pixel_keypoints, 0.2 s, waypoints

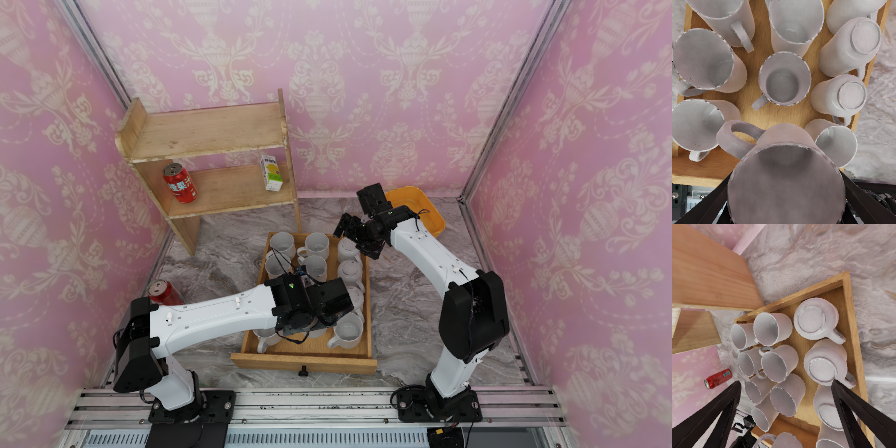R 39 49 860, -42 24 87, 82 52 25, 94. L -62 233 752, 3 34 94, 98 -18 4, 77. Camera 890, -1 -63 -77

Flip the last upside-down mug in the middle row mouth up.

R534517520498519524533550512 L467636506485635509453643503
